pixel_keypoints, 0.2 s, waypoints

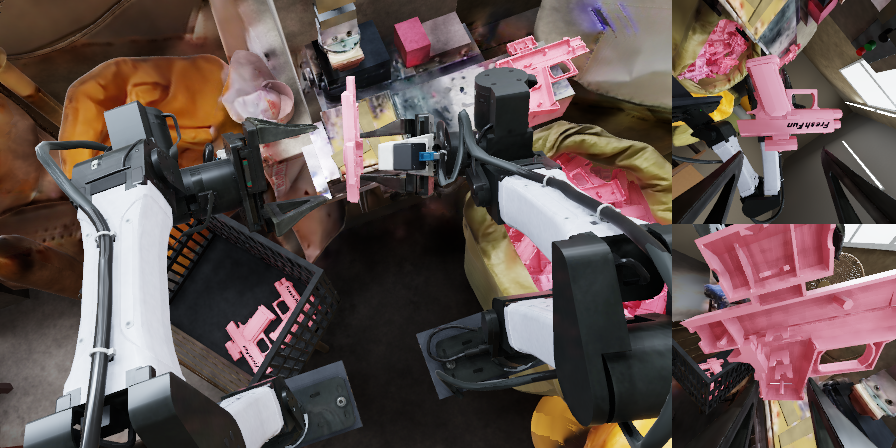R 38 -90 650, -96 -2 29, -3 -99 -16, 47. L -29 -67 562, 92 -26 28, -14 -90 -41, 80. Camera 694, -12 -32 -94

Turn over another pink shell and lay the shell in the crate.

R620397500529428498528371502 L383445496481345492493476493
